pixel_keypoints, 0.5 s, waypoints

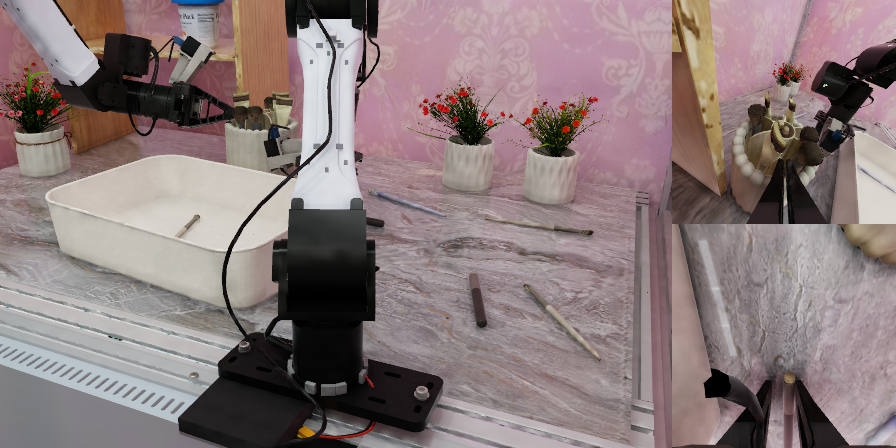R -20 -25 999, -14 89 43, 47 -32 82, 25. L -183 -189 1085, 99 14 8, 7 9 -99, 4. Camera 378, 0 -92 -39

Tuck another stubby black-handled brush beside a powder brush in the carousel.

R498372504484482515491475496 L322327502391346501394348506
